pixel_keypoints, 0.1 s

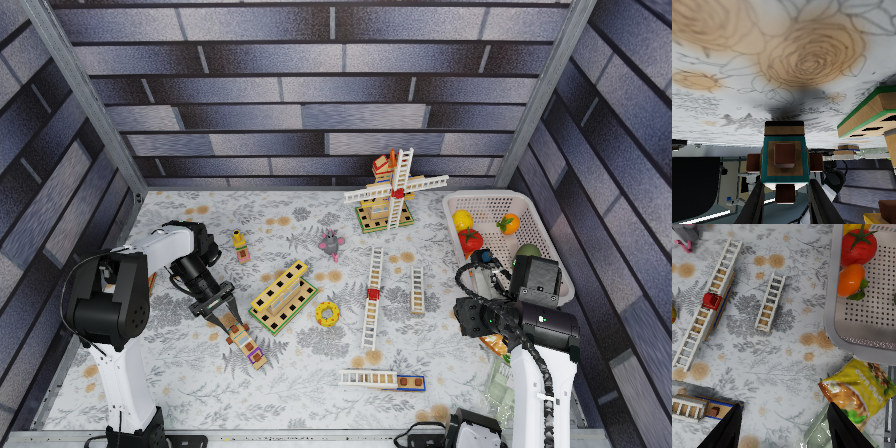R 266 165 730, -10 9 99, 98 -13 11, 58. L -241 233 859, 50 84 23, 73 -55 41, 30. Camera 874, 0 -64 -77

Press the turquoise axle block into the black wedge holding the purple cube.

R668640500617630500652621500 L368592509401649500394657514
